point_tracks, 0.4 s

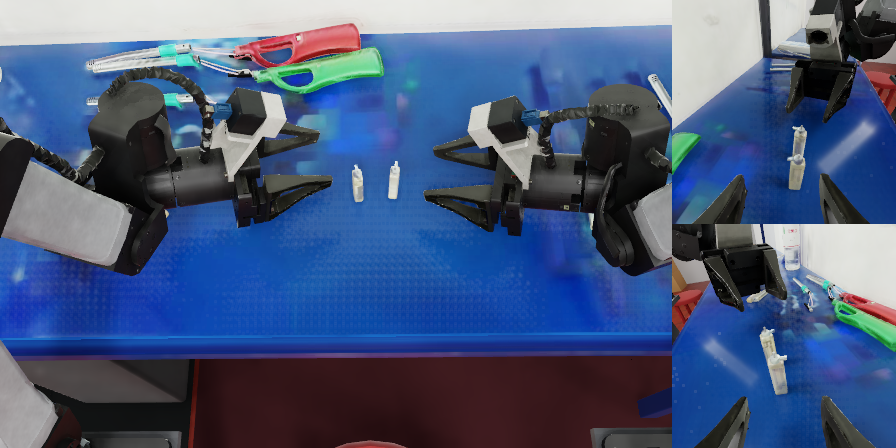R 111 -53 720, -94 -9 33, 24 -86 44, 53. L -23 -67 702, 96 -16 23, 24 88 -42, 53. Camera 702, -5 -39 -92
0: (559.5, 182.3, 0.680)
1: (434.4, 203.6, 0.704)
2: (446.5, 145.8, 0.736)
10: (196.7, 175.8, 0.675)
11: (322.2, 189.9, 0.687)
12: (305.9, 130.5, 0.717)

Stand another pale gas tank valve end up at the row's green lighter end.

0: (605.8, 177.1, 0.634)
1: (472.2, 191.2, 0.679)
2: (492.9, 151.0, 0.718)
10: (138.9, 185.4, 0.646)
11: (268.7, 183.8, 0.679)
12: (242.4, 153.3, 0.726)
